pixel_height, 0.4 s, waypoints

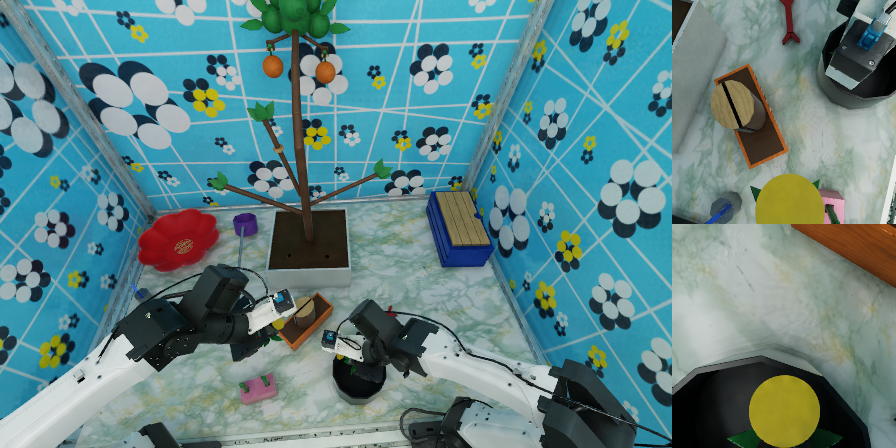R 36 767 233, -43 90 12, 21 -3 98, 9. L -135 623 248, 51 82 28, 38 8 -92, 9. Camera 839, -1 76 65, 100 1 0

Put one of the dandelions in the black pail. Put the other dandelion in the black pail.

R357365066496499497491 L272330216500500500492
